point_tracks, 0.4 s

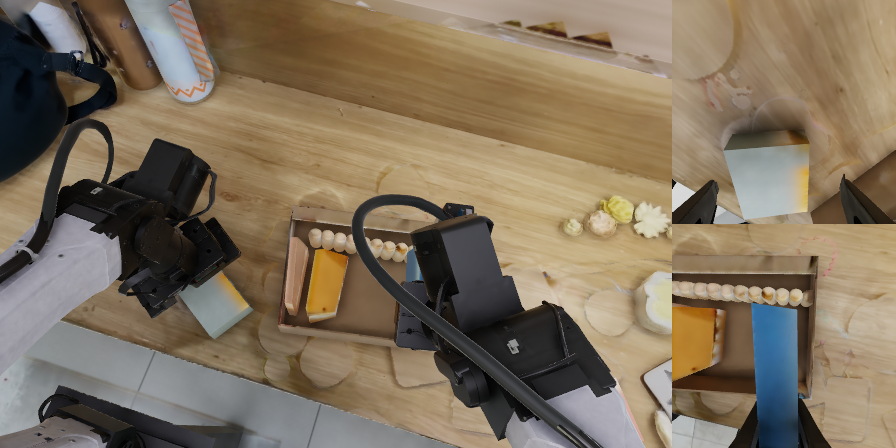R 105 95 581, -6 1 100, 99 11 6, 22. L -183 70 672, 6 29 95, 79 -60 13, 84. Camera 704, 0 -38 -93
0: (458.2, 326.9, 0.462)
1: (408.9, 304.6, 0.580)
2: (444.8, 308.2, 0.583)
10: (164.0, 255.2, 0.558)
11: (230.6, 252.5, 0.679)
12: (166.5, 300.3, 0.665)

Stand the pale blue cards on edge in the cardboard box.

0: (459.0, 326.6, 0.462)
1: (422.6, 304.4, 0.582)
2: (439.7, 306.3, 0.582)
10: (163.2, 254.9, 0.564)
11: (226.1, 253.4, 0.688)
12: (162.3, 301.9, 0.669)
